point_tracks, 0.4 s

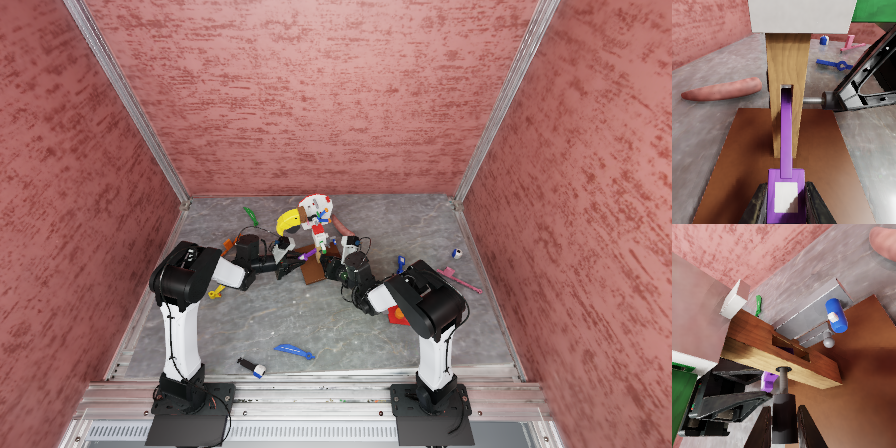R -36 117 941, -63 -33 70, 65 26 71, 14. L -121 119 980, 90 -7 43, 35 72 -60, 23. Camera 889, 0 -64 -77
0: (349.4, 276.5, 0.857)
1: (321.4, 258.9, 0.929)
2: (328.5, 260.7, 0.953)
10: (265.2, 263.7, 0.928)
11: (302.3, 264.0, 0.968)
12: (298.8, 254.0, 0.993)

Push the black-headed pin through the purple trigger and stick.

0: (347.4, 274.0, 0.862)
1: (321.5, 256.9, 0.940)
2: (325.7, 258.0, 0.954)
10: (265.0, 263.6, 0.929)
11: (301.1, 261.1, 0.975)
12: (299.5, 256.4, 0.987)
